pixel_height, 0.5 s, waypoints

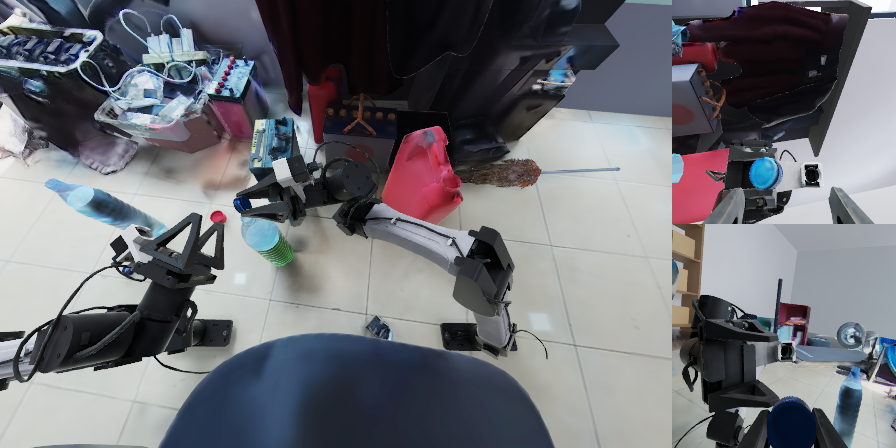R -157 340 178, -89 -31 -34, -31 -16 94, 29. L -211 328 133, 38 -18 91, -2 -98 -19, 57. Camera 725, -1 92 38, 100 1 0

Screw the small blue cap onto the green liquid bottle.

R231197405495505521494 L206226396500500500499
